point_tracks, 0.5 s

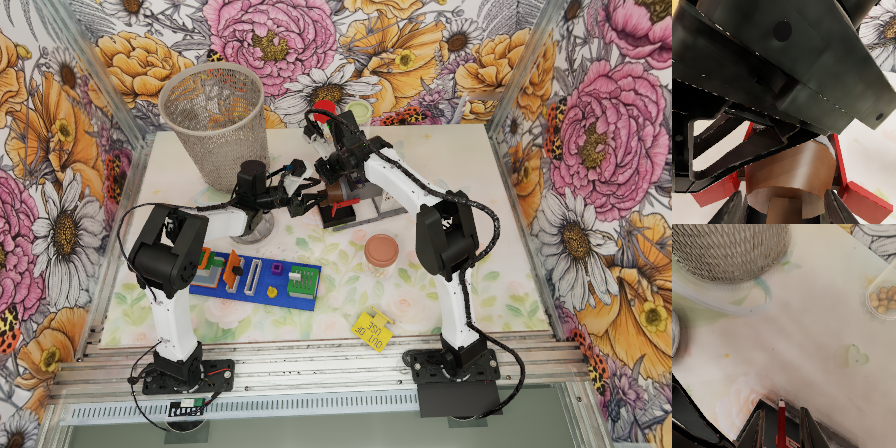R -36 -147 997, -46 1 89, 69 -63 37, 23. L -44 -88 981, 90 -19 38, 37 81 -46, 51. Camera 937, 0 -51 -86
0: (344.5, 160.9, 0.891)
1: (316.6, 172.8, 0.989)
2: (328.2, 163.3, 1.005)
10: (273.8, 197.6, 0.935)
11: (323.6, 200.5, 0.965)
12: (314.1, 179.6, 0.997)

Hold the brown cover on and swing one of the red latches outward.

0: (344.6, 160.9, 0.891)
1: (316.7, 172.7, 0.990)
2: (328.1, 163.4, 1.005)
10: (275.4, 200.0, 0.958)
11: (324.1, 205.7, 0.982)
12: (316.8, 184.5, 1.015)
